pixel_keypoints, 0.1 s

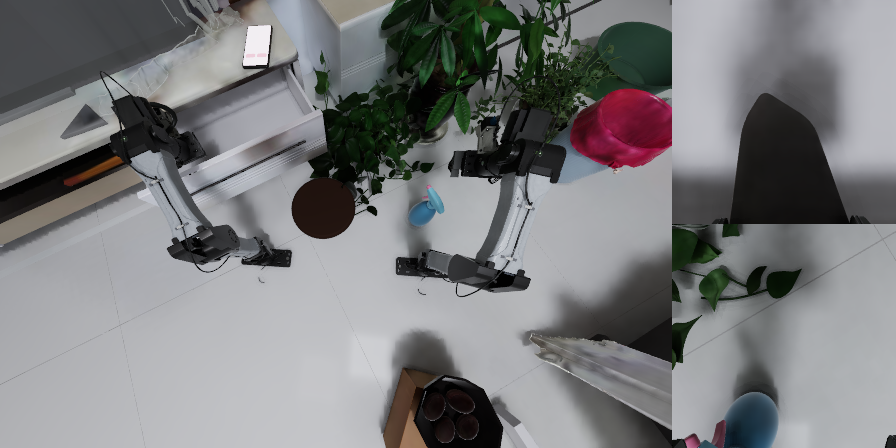R 385 -170 638, 6 -21 98, 100 4 -6, 92. L -442 -215 668, -21 -20 96, 88 -47 9, 56. Camera 882, -4 -26 -97

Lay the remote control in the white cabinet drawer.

R656410500 L345394556374397548355410550
